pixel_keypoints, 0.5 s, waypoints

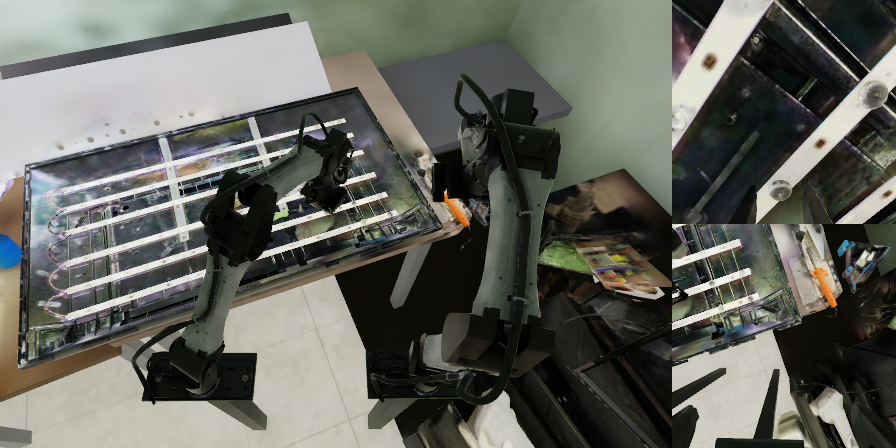R 231 -63 738, -2 12 99, 100 -2 3, 92. L -25 -41 1038, 8 43 90, 85 44 -29, 27. Camera 881, 2 -53 -85

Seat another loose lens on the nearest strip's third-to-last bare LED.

R649426500 L481422452497464459479452460
